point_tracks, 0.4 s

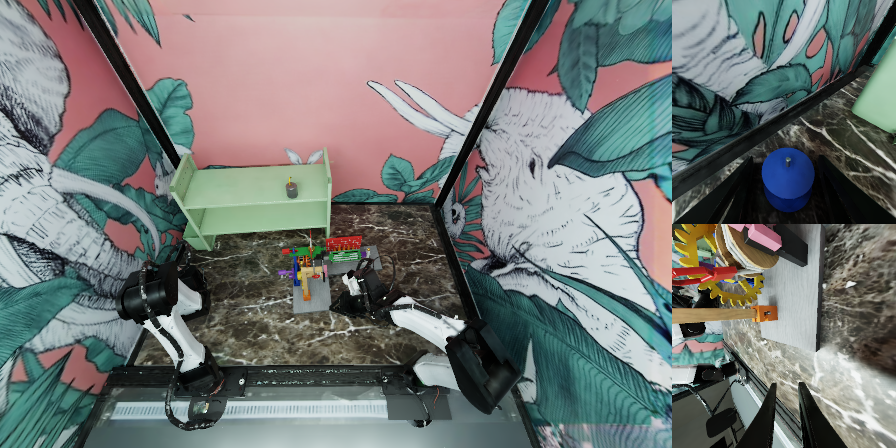R -3 280 826, -72 33 61, 69 43 58, 20. L -583 206 943, -73 -18 66, 61 -61 50, 66. Camera 891, 2 -63 -77
0: (363.7, 303.3, 0.753)
1: (330.9, 306.9, 0.814)
2: (339.2, 309.7, 0.837)
10: (193.3, 289.6, 0.864)
11: (192.4, 270.4, 0.965)
12: (171.7, 286.7, 0.922)

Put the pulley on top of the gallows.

0: (363.8, 303.3, 0.753)
1: (331.0, 306.9, 0.814)
2: (339.2, 309.7, 0.837)
10: (193.3, 289.7, 0.864)
11: (187.7, 274.2, 0.955)
12: (176.7, 282.8, 0.932)
